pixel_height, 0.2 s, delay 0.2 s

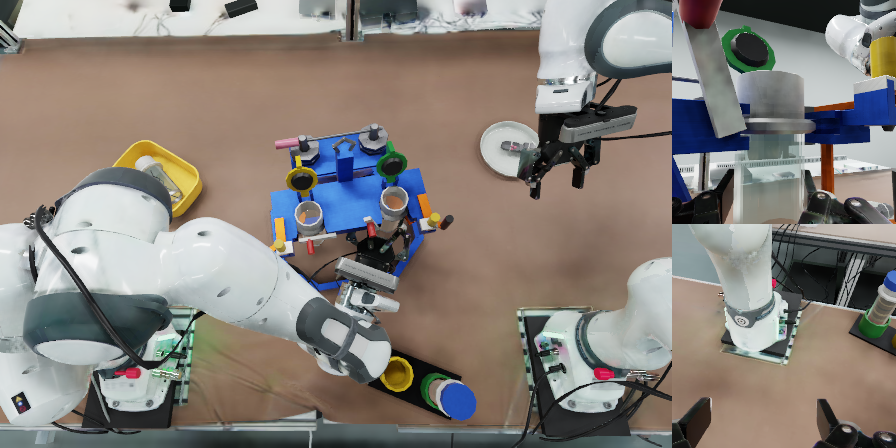R 417 651 289, 17 71 -68, -97 0 -25, 84. L 101 719 280, 34 -21 91, 94 0 -35, 53. Camera 934, -2 94 33, 100 2 0

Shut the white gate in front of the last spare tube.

R555193283500500500501 L390209216501498500529
